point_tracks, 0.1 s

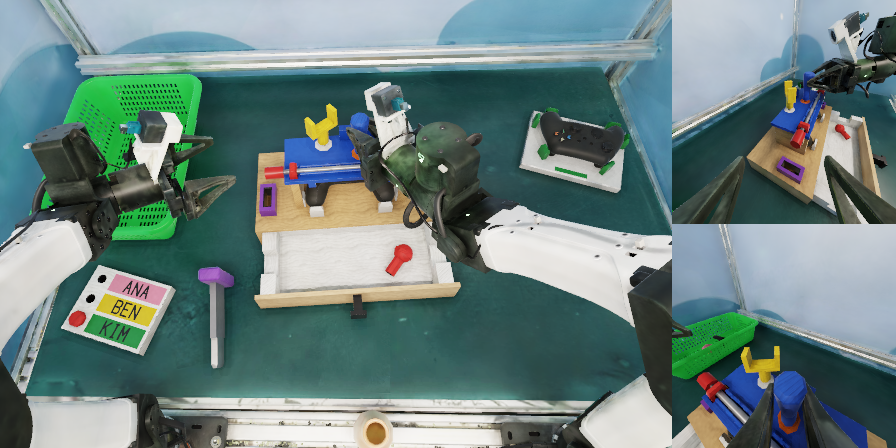R 39 -145 635, -55 -63 55, 82 -52 23, 26. L -179 -94 623, 85 -37 38, 51 75 -42, 80. Camera 708, -5 -47 -88
0: (413.2, 173.5, 0.570)
1: (349.4, 136.0, 0.630)
2: (374.0, 121.9, 0.641)
10: (132.6, 188.2, 0.577)
11: (229.4, 185.0, 0.602)
12: (203.1, 139.2, 0.644)

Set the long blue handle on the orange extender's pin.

0: (413.2, 173.7, 0.570)
1: (342.9, 140.0, 0.628)
2: (380.2, 118.6, 0.644)
10: (133.4, 189.6, 0.576)
11: (229.2, 184.5, 0.604)
12: (204.8, 143.4, 0.645)
